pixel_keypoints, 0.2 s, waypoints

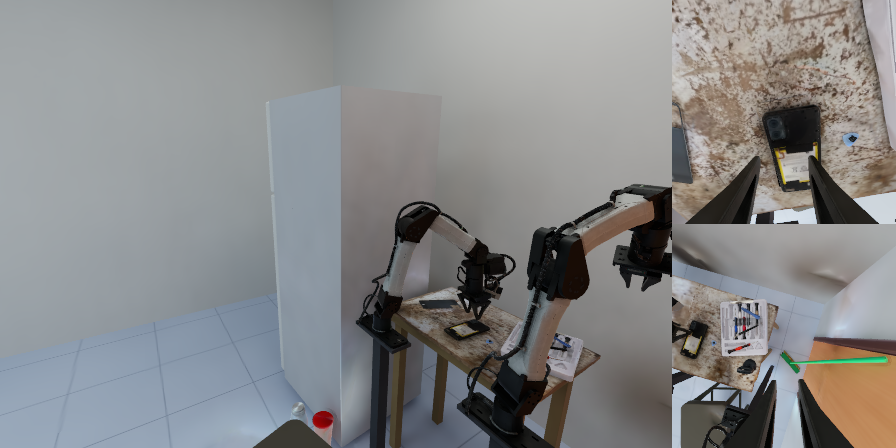R 730 147 785, 29 79 53, 74 17 -65, 22. L 494 321 1164, 7 97 23, 30 20 -93, 49. Camera 648, 0 -97 -24

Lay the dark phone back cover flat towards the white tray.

R809535500784585503812595497 L622570556627622550616606564
